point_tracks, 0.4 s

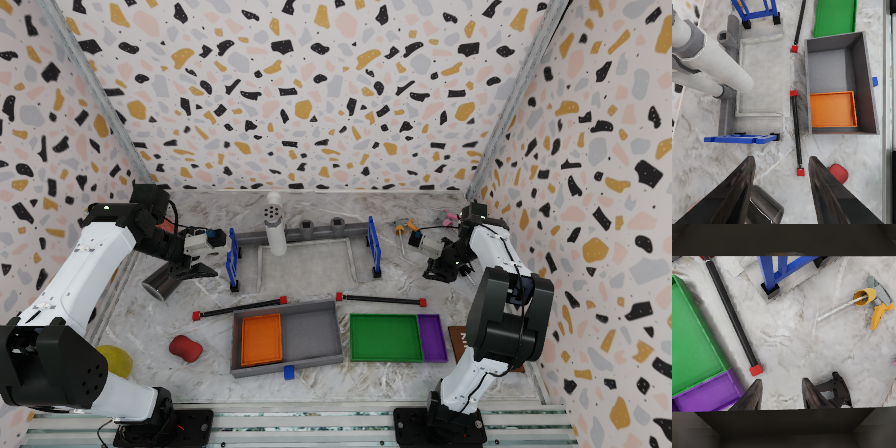R 255 123 901, -35 42 84, 43 -73 54, 44. L -285 90 766, 52 39 76, 12 85 -51, 52. Camera 873, 1 -64 -77
0: (458.4, 253.9, 0.801)
1: (426.2, 278.6, 0.884)
2: (432.6, 259.9, 0.919)
10: (165.8, 245.6, 0.675)
11: (211.9, 277.5, 0.748)
12: (214.3, 249.2, 0.785)

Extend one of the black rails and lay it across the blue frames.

0: (469.6, 265.0, 0.810)
1: (437.5, 296.0, 0.873)
2: (434.8, 275.2, 0.914)
10: (165.7, 246.0, 0.675)
11: (211.8, 278.2, 0.747)
12: (214.2, 249.9, 0.784)
